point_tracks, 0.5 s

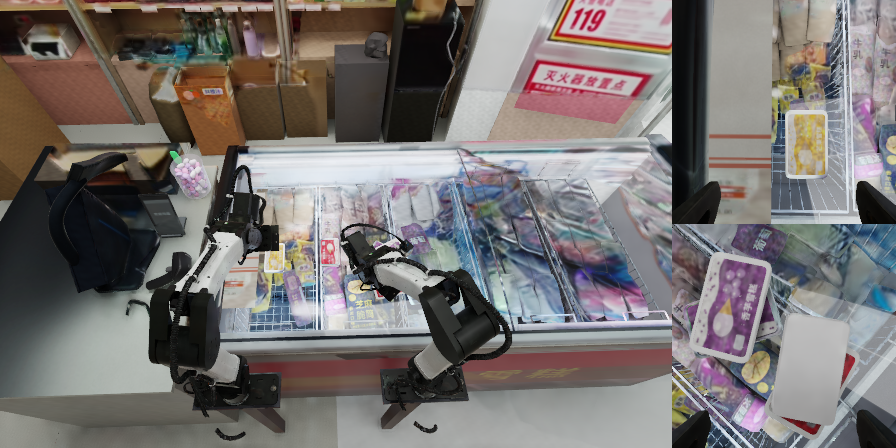R 136 142 1033, 30 15 94, 66 68 -32, 93. L -217 44 1016, -2 8 100, 100 -3 2, 88. Camera 991, 0 -57 -82
0: (375.7, 273.2, 0.920)
1: (370.4, 260.1, 1.051)
2: (398.7, 289.0, 1.015)
10: (248.0, 237.8, 0.896)
11: (277.1, 239.1, 1.017)
12: (238.1, 240.4, 1.015)

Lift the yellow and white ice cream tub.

0: (378.8, 276.9, 0.930)
1: (379.4, 263.4, 1.060)
2: (403.5, 295.8, 1.015)
10: (248.0, 237.7, 0.896)
11: (277.2, 238.9, 1.017)
12: (238.1, 240.2, 1.015)
